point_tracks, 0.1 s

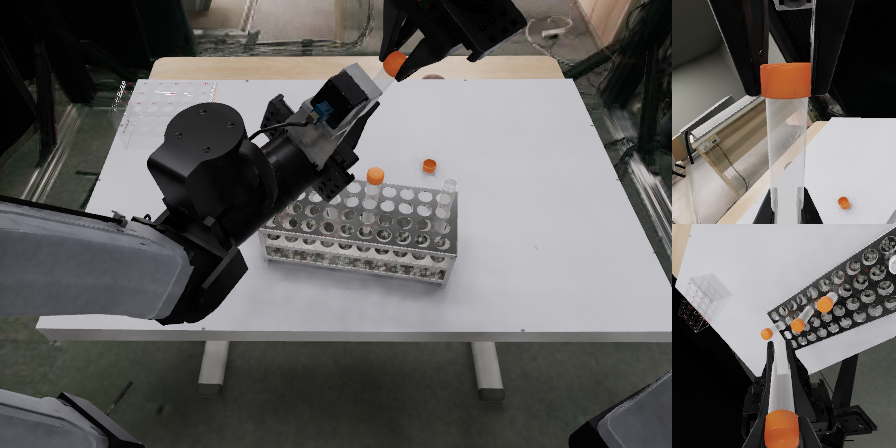R 55 -142 408, -39 32 86, 61 79 -2, 20. L 27 -121 479, 69 -63 36, 66 75 4, 14. Camera 549, 0 -59 -81
0: (493.5, -56.7, 0.304)
1: (385.4, 41.3, 0.408)
2: (413.8, 77.8, 0.407)
10: (276.4, 175.4, 0.436)
11: (374.1, 117.6, 0.480)
12: (352.0, 92.4, 0.478)

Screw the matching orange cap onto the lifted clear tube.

0: (489.2, -49.4, 0.310)
1: (395.5, 50.3, 0.418)
2: (400.9, 78.6, 0.409)
10: (276.2, 175.6, 0.437)
11: (368.2, 112.8, 0.482)
12: (355.1, 98.0, 0.481)
